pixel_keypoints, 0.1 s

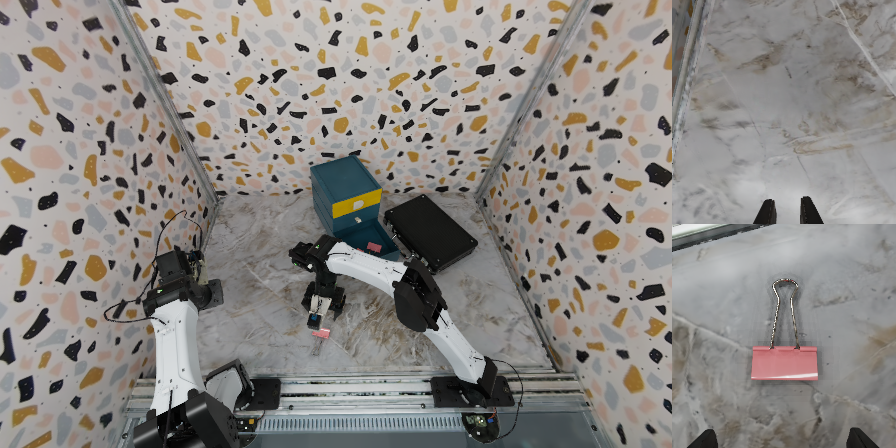R -38 265 815, -7 87 49, -97 -18 16, 65. L -346 197 765, -12 23 97, 96 -21 17, 11. Camera 877, -1 -64 -77

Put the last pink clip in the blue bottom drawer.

R489589500501640501471630502 L359608500379606499371608501
